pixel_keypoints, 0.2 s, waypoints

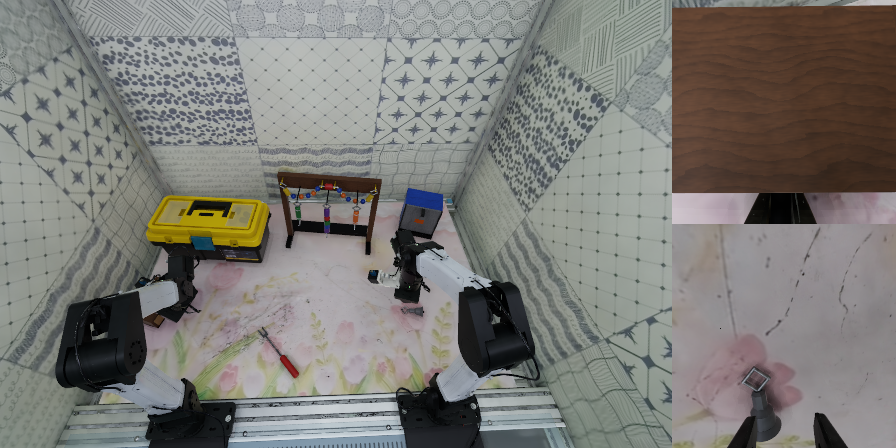R 212 213 878, 8 57 82, 28 -80 53, 35. L -497 252 882, -56 39 73, 30 -73 62, 13. Camera 876, 2 -64 -77

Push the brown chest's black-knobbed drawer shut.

R577587498573630484574601496 L345611500341618497336628503
